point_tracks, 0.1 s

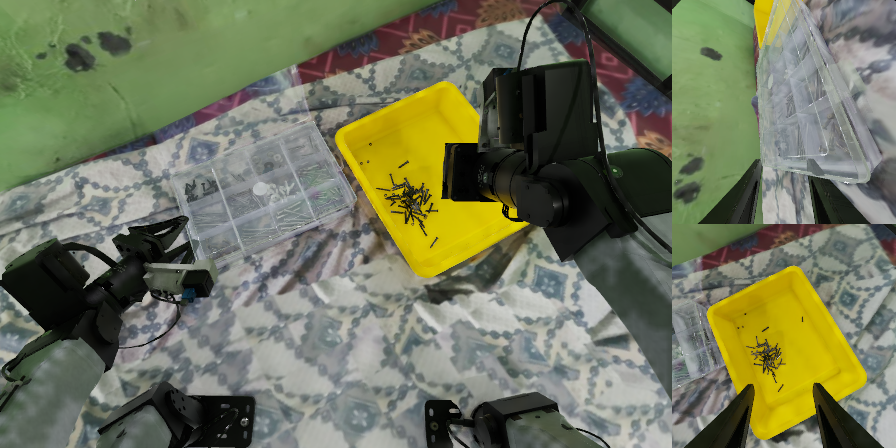R 184 -78 496, 0 -24 97, 100 0 0, 60. L -239 16 573, 45 -58 68, 8 79 61, 48. Camera 622, -1 -35 -94
0: (510.5, 177.1, 0.379)
1: (440.6, 167.3, 0.496)
2: (498.7, 167.1, 0.496)
10: (122.0, 286.3, 0.491)
11: (193.2, 249.7, 0.594)
12: (178.9, 216.9, 0.552)

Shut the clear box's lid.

0: (510.7, 175.2, 0.378)
1: (440.6, 165.4, 0.495)
2: (499.2, 165.2, 0.494)
10: (121.8, 286.8, 0.490)
11: (193.1, 249.8, 0.593)
12: (178.5, 216.4, 0.549)
